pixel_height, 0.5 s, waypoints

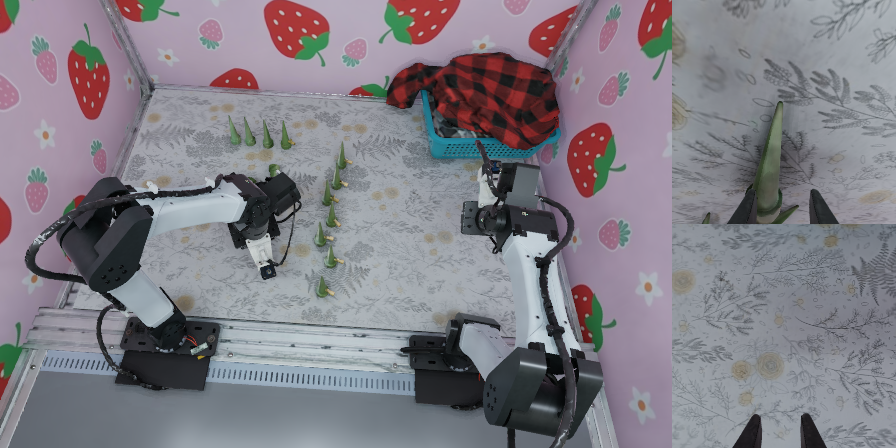R 315 720 427, 4 83 56, 100 0 -6, 22. L -174 832 429, -18 96 23, -92 -8 -39, 30. Camera 876, 2 87 49, 100 -2 0

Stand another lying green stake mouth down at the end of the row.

R475217155500500500501 L257232055508501497499
